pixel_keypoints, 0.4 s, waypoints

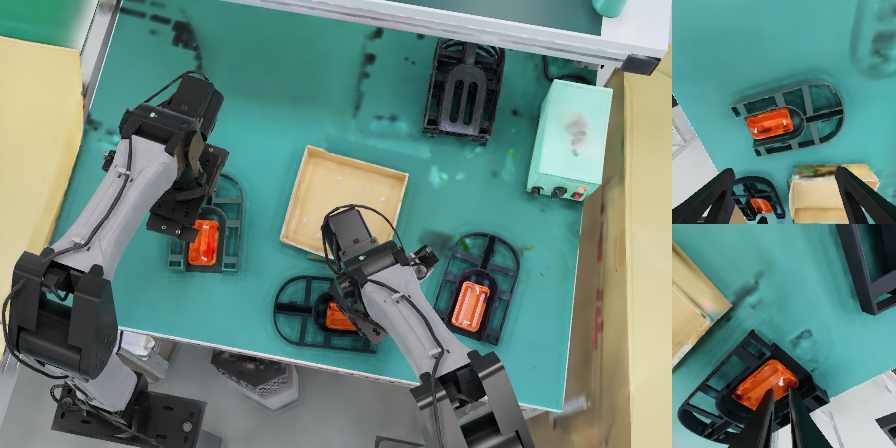R 45 132 1238, 0 30 95, 64 74 -23, 15. L -200 -28 1211, 0 31 95, 31 -90 29, 91. Camera 1262, 0 -30 -96

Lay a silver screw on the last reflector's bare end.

R534527468521546472541581470 L345425500374417501346526499
